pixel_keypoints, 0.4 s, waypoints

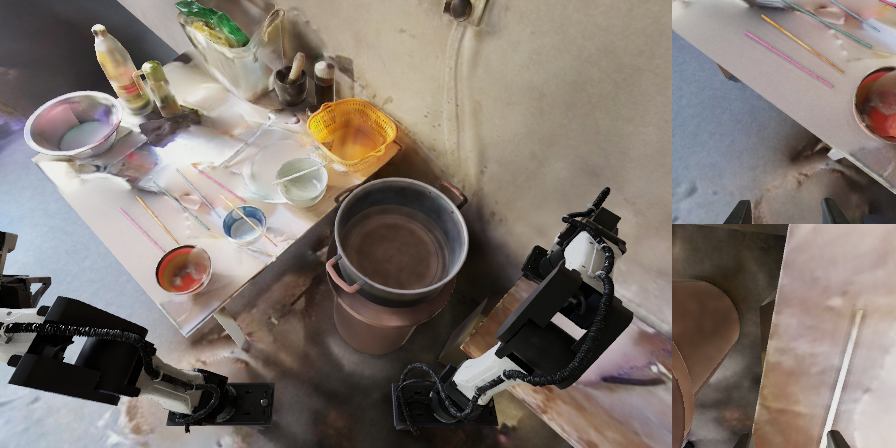R 449 127 853, 8 39 92, 81 50 -29, 35. L -523 100 659, 4 -23 97, 100 9 -2, 34. Camera 877, 2 -52 -86

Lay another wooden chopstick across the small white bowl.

R733579521699590520724618510 L138633500217588500184584501
